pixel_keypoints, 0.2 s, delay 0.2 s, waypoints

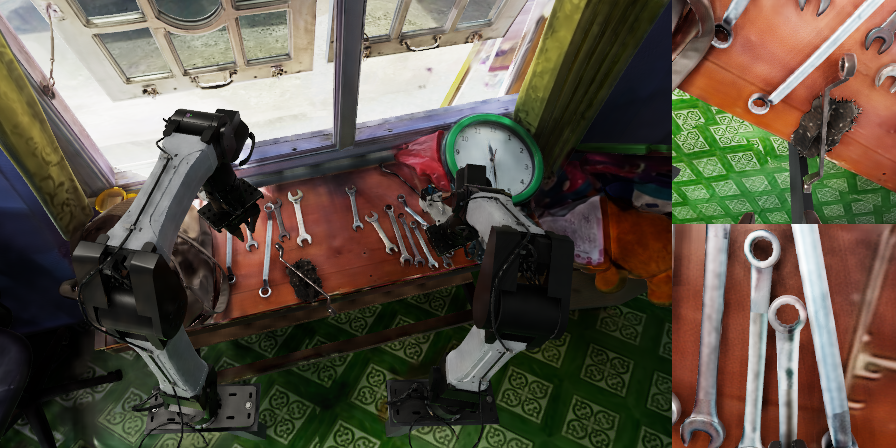R 238 49 918, -10 35 93, 92 -34 22, 7. L -174 15 761, 12 61 78, 68 -62 38, 23. Camera 848, 1 -52 -86

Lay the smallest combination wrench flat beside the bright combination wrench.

R625516499601543500608538499 L389449500419500502400525498
